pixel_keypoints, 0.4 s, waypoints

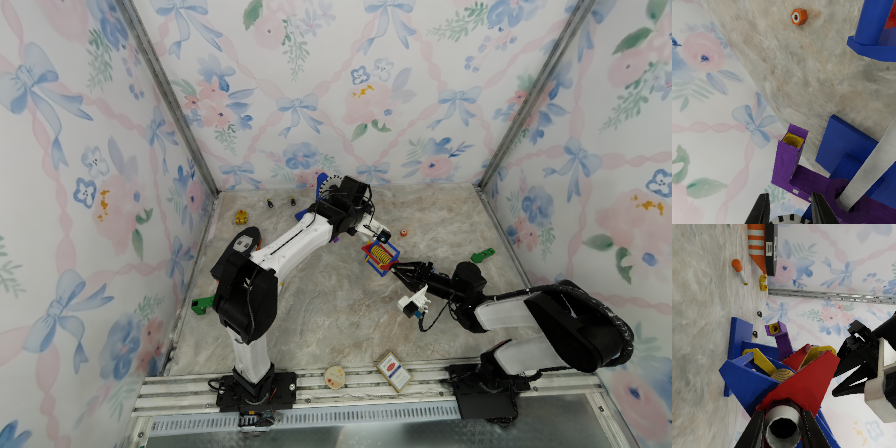R 175 130 801, -88 -31 36, -10 -62 -78, 21. L 81 -32 838, 39 -9 92, -51 81 29, 24. Camera 859, 1 -62 -78

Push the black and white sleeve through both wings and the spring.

R600588502559567492559562512 L513488500524491498530477502
